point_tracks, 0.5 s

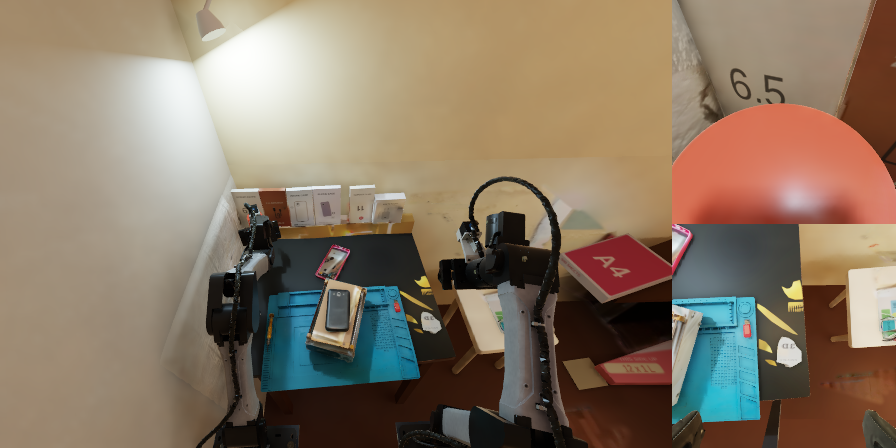R 298 125 671, -1 25 97, 100 -3 2, 93. L -285 11 1033, -33 -38 86, 93 -26 25, 92. Camera 899, -1 -69 -73
0: (487.3, 271.9, 0.555)
1: (437.1, 277.0, 0.670)
2: (484.2, 275.5, 0.672)
10: (262.0, 240.9, 0.930)
11: (273.5, 222.9, 1.047)
12: (243.1, 231.0, 1.019)

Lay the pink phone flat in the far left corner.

10: (264.2, 246.5, 0.859)
11: (277.1, 227.0, 0.977)
12: (244.0, 235.3, 0.950)
